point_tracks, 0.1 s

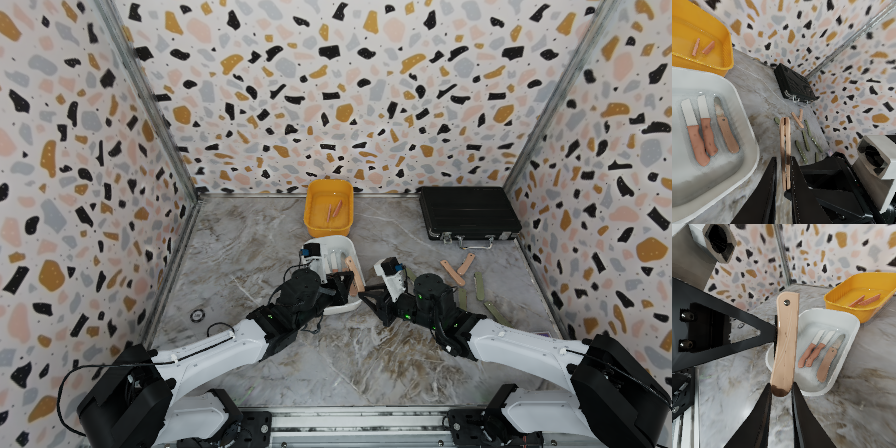R 73 169 792, -79 -16 59, 60 -38 70, 21. L 28 126 781, 62 -32 71, 68 -22 -70, 15. Camera 871, 1 -65 -76
0: (411.5, 308.4, 0.721)
1: (361.3, 297.8, 0.778)
2: (370.3, 288.9, 0.807)
10: (314.0, 300.5, 0.695)
11: (352.7, 275.3, 0.769)
12: (342.5, 276.9, 0.793)

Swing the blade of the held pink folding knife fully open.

0: (411.5, 308.4, 0.721)
1: (363.7, 295.4, 0.785)
2: (368.1, 291.1, 0.799)
10: (314.9, 300.0, 0.697)
11: (351.9, 275.3, 0.774)
12: (344.7, 276.5, 0.791)
